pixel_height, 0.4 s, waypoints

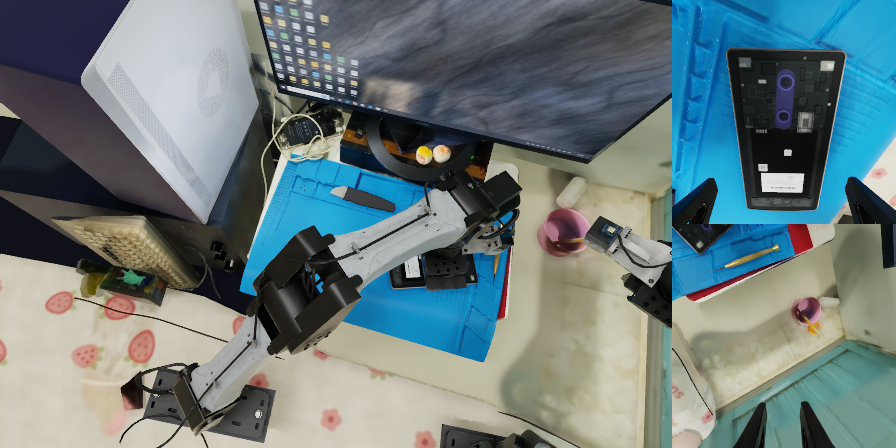R 412 583 164, 9 92 38, 58 -36 73, 26. L 176 759 239, 4 100 1, 9 1 -100, 93. Camera 807, 0 93 38, 100 0 0

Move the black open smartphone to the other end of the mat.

R637272224500500500500 L432267008500501497501
